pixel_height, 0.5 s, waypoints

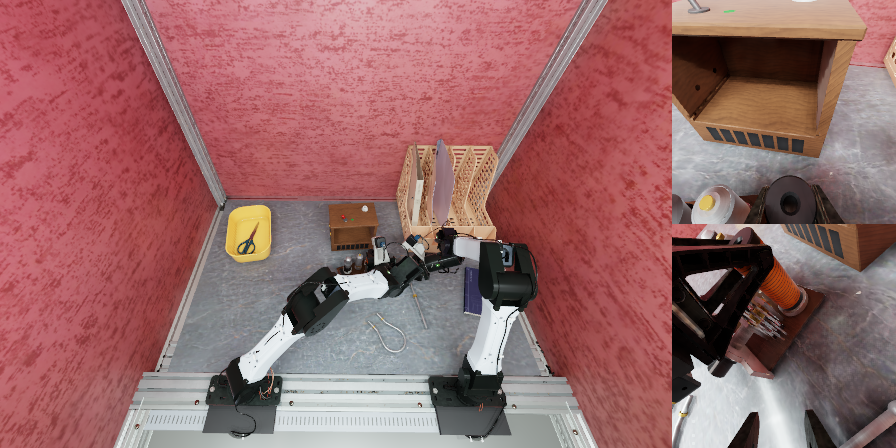R 244 850 481, -82 57 3, 37 49 79, 30. L 135 814 527, -25 38 89, 96 1 27, 28. Camera 891, 1 77 63, 100 -1 0

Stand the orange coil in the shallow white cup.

R402271041500500500500 L372255077499501500515
